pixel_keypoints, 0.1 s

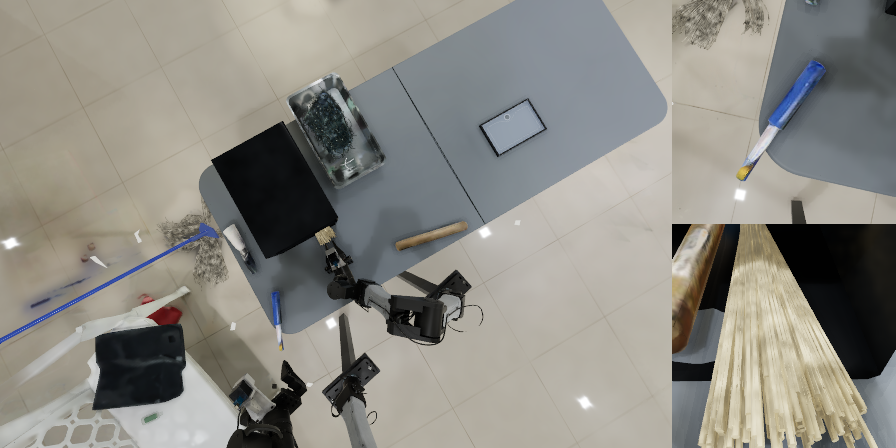R -21 81 942, -40 -83 38, 90 -44 -1, 27. L -159 382 620, -33 -30 89, 74 -67 5, 95. Camera 960, 1 -5 -100

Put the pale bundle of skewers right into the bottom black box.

R502563496484524495492517496 L442806500
